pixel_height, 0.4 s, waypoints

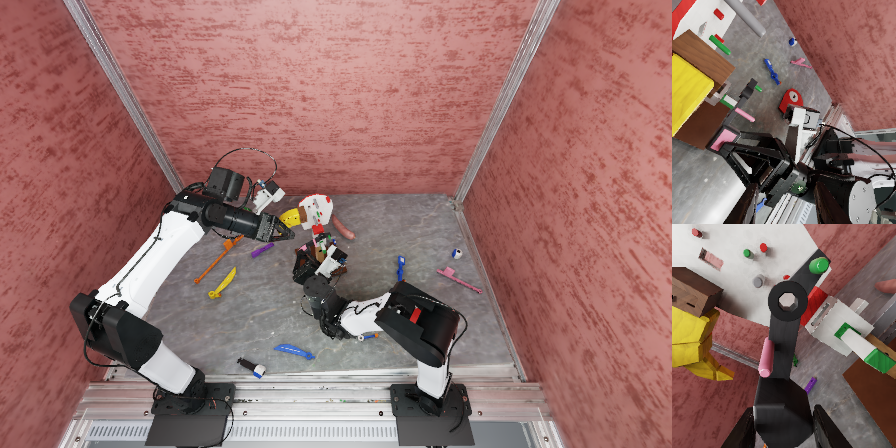R -87 711 465, -32 8 94, 57 82 12, 34. L -124 579 441, 81 58 11, 54 -64 -55, 37. Camera 889, 0 77 64, 100 0 0

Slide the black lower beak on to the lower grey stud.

R302250194505498503466 L286235310500499501499
